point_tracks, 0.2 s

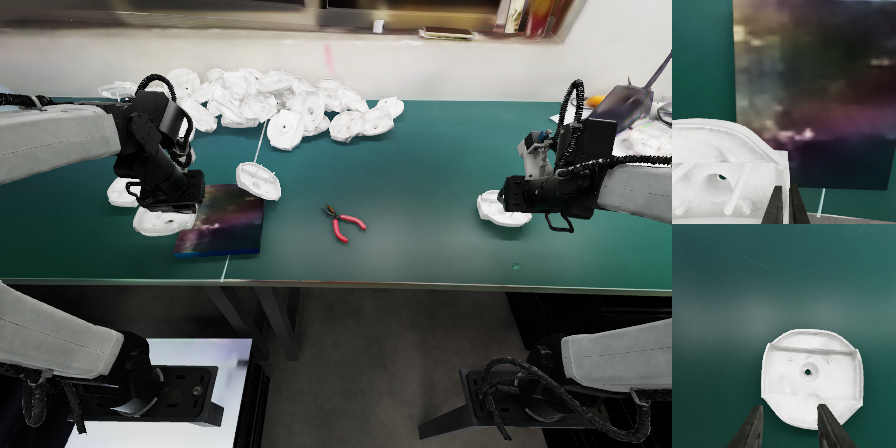R 367 -57 635, 2 -4 100, 100 3 -2, 37. L -292 -31 610, -5 39 92, 99 -8 8, 5. Camera 563, 0 -62 -79
0: (550.4, 192.9, 0.515)
1: (497.3, 196.3, 0.636)
2: (524.7, 197.0, 0.635)
10: (162.0, 177.1, 0.499)
11: (197.1, 208.2, 0.611)
12: (184.4, 209.1, 0.609)

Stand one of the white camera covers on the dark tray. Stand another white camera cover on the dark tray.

0: (570.7, 197.7, 0.505)
1: (512.5, 201.2, 0.625)
2: (541.0, 202.2, 0.624)
10: (168.1, 180.6, 0.499)
11: (201.1, 211.8, 0.610)
12: (190.9, 212.3, 0.608)
